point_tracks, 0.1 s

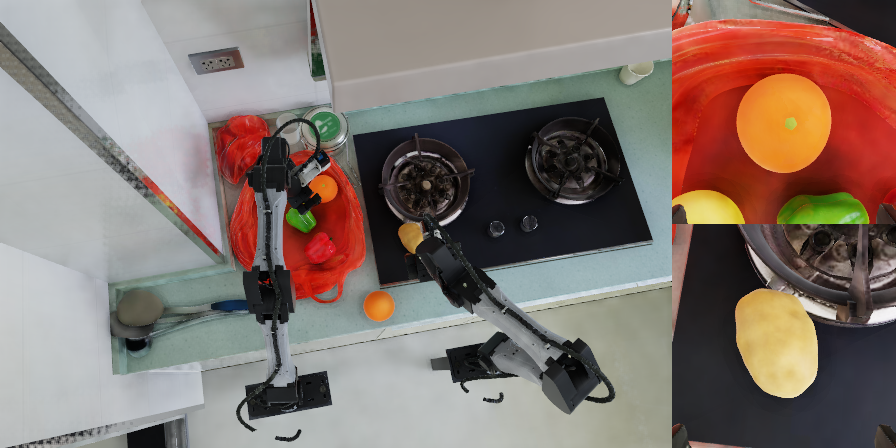R 226 71 1271, -13 -29 95, 97 -25 5, 93. L -75 -93 1323, 38 1 93, 59 77 -25, 93. Camera 1350, -2 -28 -96
0: (443.1, 270.6, 1.157)
1: (405.3, 258.5, 1.268)
2: (449.0, 246.7, 1.274)
10: (285.0, 184.2, 1.212)
11: (319.7, 204.7, 1.309)
12: (294.3, 171.8, 1.338)

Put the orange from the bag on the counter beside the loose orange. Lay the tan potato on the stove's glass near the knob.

0: (443.0, 270.5, 1.157)
1: (405.3, 258.4, 1.268)
2: (449.0, 246.6, 1.274)
10: (285.1, 184.2, 1.212)
11: (319.7, 204.7, 1.309)
12: (294.4, 171.8, 1.338)
